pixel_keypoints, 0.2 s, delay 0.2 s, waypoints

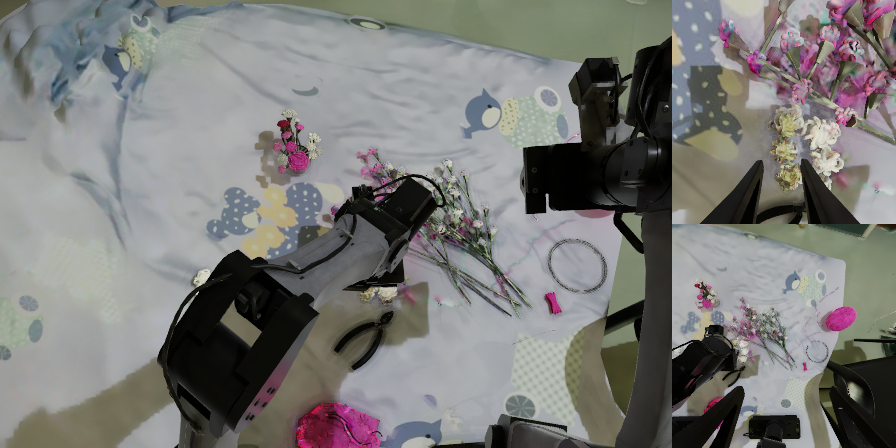R 260 -51 653, -2 -5 100, 100 -4 2, 92. L 41 74 914, -5 23 97, 100 -5 6, 41. Camera 886, 0 -43 -90

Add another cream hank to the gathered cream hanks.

R785427500 L533552520548565517508569519
